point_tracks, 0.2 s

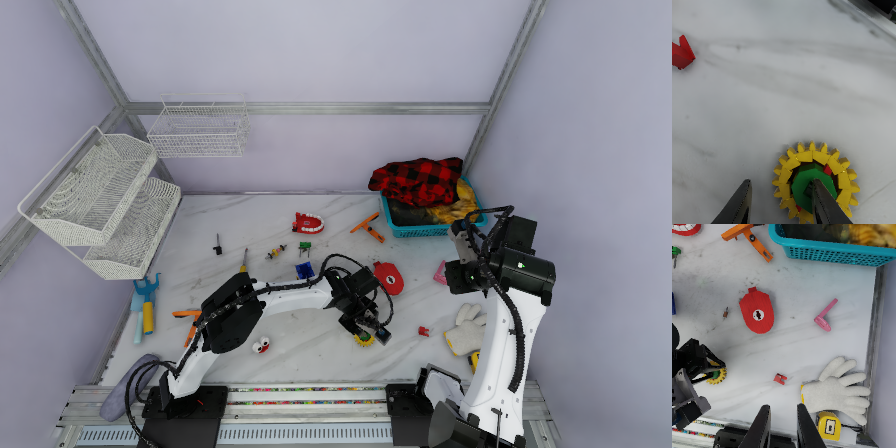R 268 114 666, -9 15 98, 98 -14 11, 18. L 97 301 843, 46 68 57, -68 68 -27, 41. Camera 883, 1 -62 -79
0: (484.2, 275.2, 0.548)
1: (445.1, 275.2, 0.664)
2: (460.8, 272.5, 0.668)
10: (351.6, 306.3, 0.775)
11: (362.5, 335.9, 0.835)
12: (376.0, 319.7, 0.851)

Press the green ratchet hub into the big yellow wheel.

0: (484.1, 275.2, 0.547)
1: (445.1, 275.2, 0.663)
2: (460.6, 272.5, 0.668)
10: (351.7, 305.3, 0.773)
11: (364.0, 334.3, 0.834)
12: (377.0, 317.0, 0.851)
